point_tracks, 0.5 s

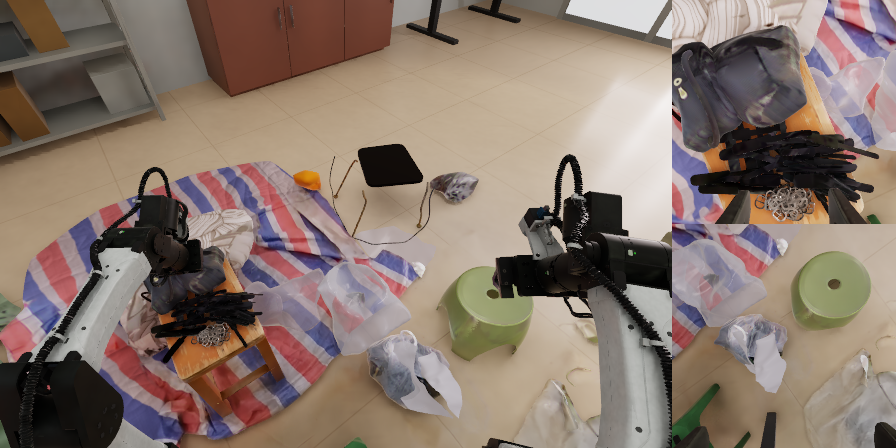R 345 102 622, 3 24 97, 100 -3 -3, 94. L -343 91 790, -8 23 97, 98 -15 12, 44. Camera 1240, -2 -68 -74
0: (564.0, 273.0, 0.505)
1: (492.1, 280.4, 0.623)
2: (554.9, 278.9, 0.620)
10: (169.1, 255.3, 0.674)
11: (203.4, 260.5, 0.794)
12: (175.1, 264.9, 0.786)

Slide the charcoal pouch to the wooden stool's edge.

10: (193.4, 244.4, 0.747)
11: (214.4, 248.5, 0.868)
12: (196.5, 252.5, 0.859)
